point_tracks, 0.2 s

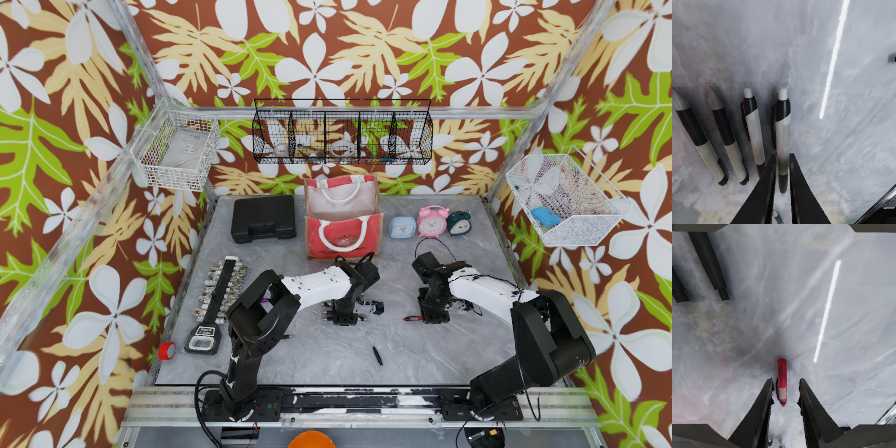R 274 280 888, 0 63 77, 4 77 -63, 28. L 22 287 891, -2 64 77, 0 77 -64, 10. Camera 901, 0 -62 -78
0: (436.9, 298.9, 0.795)
1: (424.6, 308.7, 0.903)
2: (428.4, 324.0, 0.872)
10: (345.0, 300.9, 0.799)
11: (343.4, 322.9, 0.881)
12: (343.2, 313.4, 0.900)

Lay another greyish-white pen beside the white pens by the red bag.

0: (435.4, 300.3, 0.809)
1: (423.3, 309.3, 0.917)
2: (427.0, 324.8, 0.886)
10: (344.3, 302.5, 0.806)
11: (343.2, 322.3, 0.893)
12: (343.1, 315.8, 0.906)
